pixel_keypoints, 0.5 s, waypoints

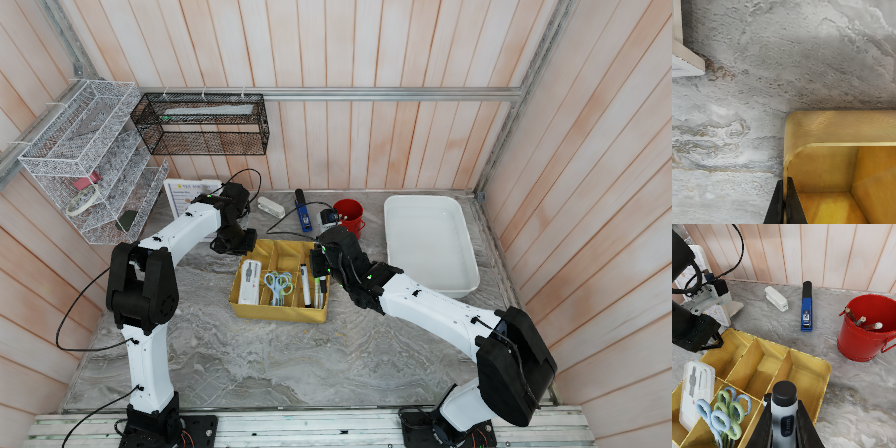R -37 55 816, -39 -28 88, 92 -17 36, 16. L -264 81 977, 3 48 88, 100 5 -6, 3. Camera 878, 0 -64 -77

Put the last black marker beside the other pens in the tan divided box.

R493570481469532476476530471 L397517500411546499406545499
